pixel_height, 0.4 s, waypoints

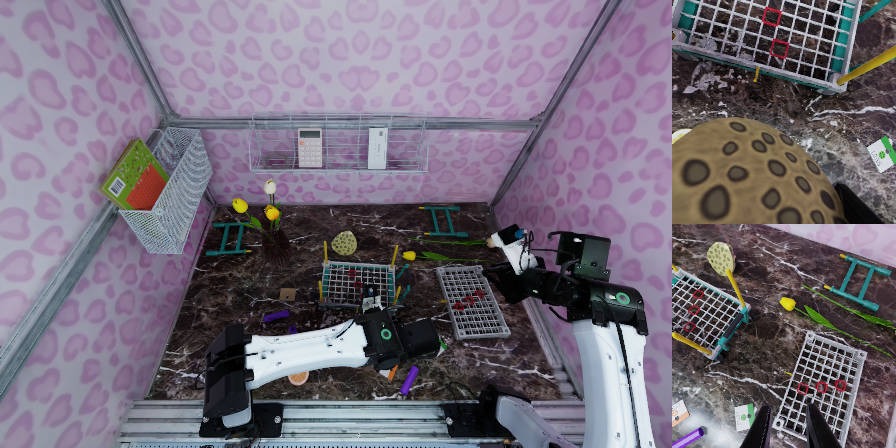R 348 583 334, -30 70 65, 91 0 42, 22. L 83 710 245, 2 86 50, 99 -9 12, 71. Camera 886, -1 77 63, 100 1 0

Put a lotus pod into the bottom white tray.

R492272303500500500501 L358281195502439505487
